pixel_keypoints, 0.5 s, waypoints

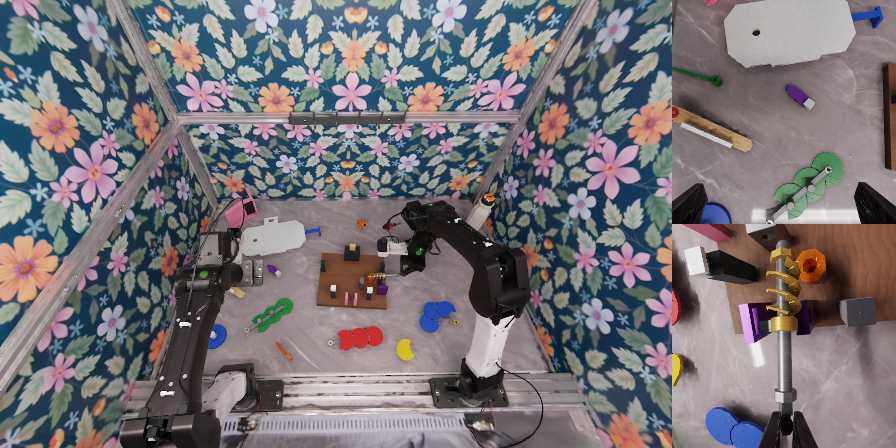R 216 153 874, -24 76 60, 23 -56 80, 8. L -259 131 764, -1 8 100, 100 -1 1, 94. Camera 883, 0 -64 -77

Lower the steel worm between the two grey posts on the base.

R584535490567578494566572485 L392576501431569501387570501
